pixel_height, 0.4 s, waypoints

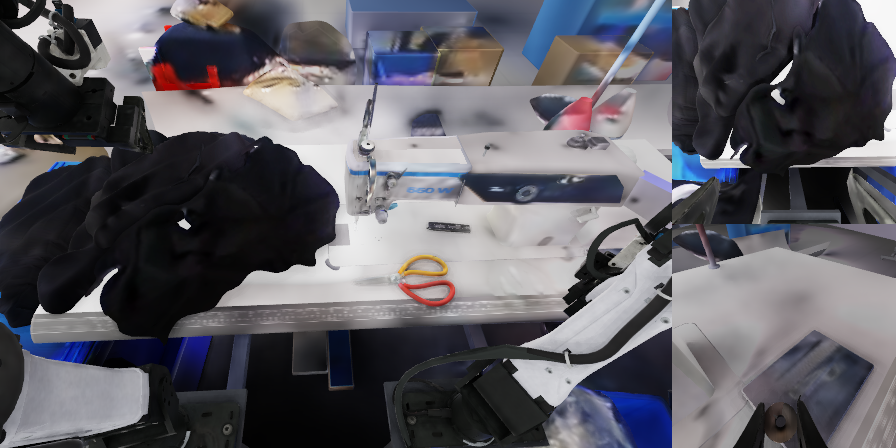R 556 523 353, 63 34 70, 74 0 -67, 20. L -288 255 343, -3 89 45, 100 1 4, 92. Camera 565, 1 76 65, 100 -2 0

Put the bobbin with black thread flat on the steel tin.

R609260026500499499495 L107145310
